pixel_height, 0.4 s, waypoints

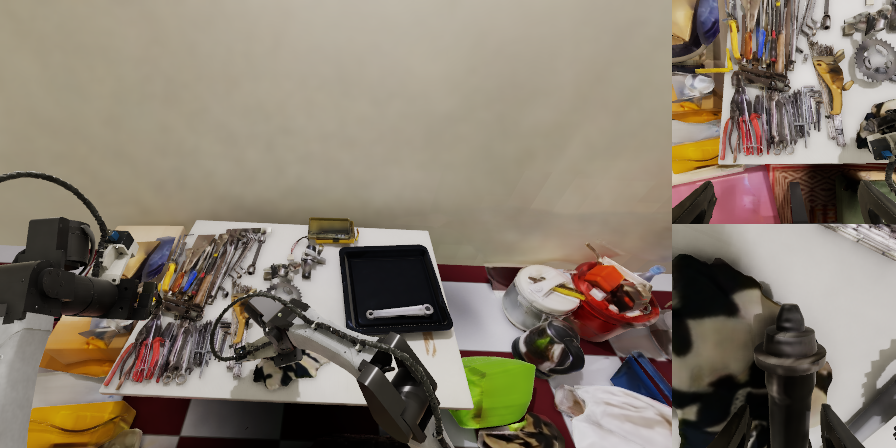R -104 818 352, -12 97 21, -30 -24 92, 46. L -364 546 322, 1 88 47, 100 0 -4, 93. Camera 858, 3 71 70, 100 -4 0

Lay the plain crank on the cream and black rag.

R306334111496504502501 L132300312
